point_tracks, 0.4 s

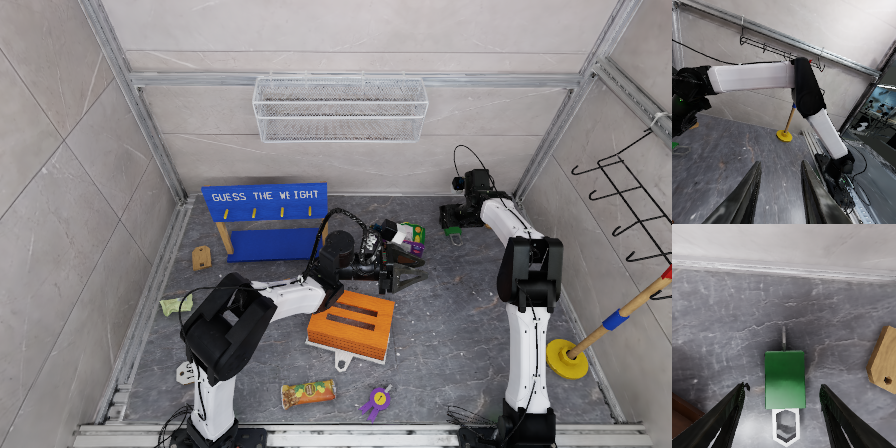R 367 -12 1113, -4 17 98, 100 -5 5, 73. L 179 95 758, 100 2 -6, -6 55 -84, 38. Camera 891, 1 -64 -77
0: (469.5, 212.5, 0.995)
1: (439.0, 221.0, 1.111)
2: (468.2, 219.5, 1.116)
10: (363.4, 267.1, 0.765)
11: (422.0, 277.7, 0.734)
12: (418.3, 259.9, 0.782)

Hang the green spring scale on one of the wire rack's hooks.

0: (466.7, 215.2, 1.020)
1: (436.9, 223.2, 1.136)
2: (465.4, 221.2, 1.141)
10: (363.4, 267.1, 0.765)
11: (422.0, 277.7, 0.734)
12: (418.3, 259.8, 0.782)
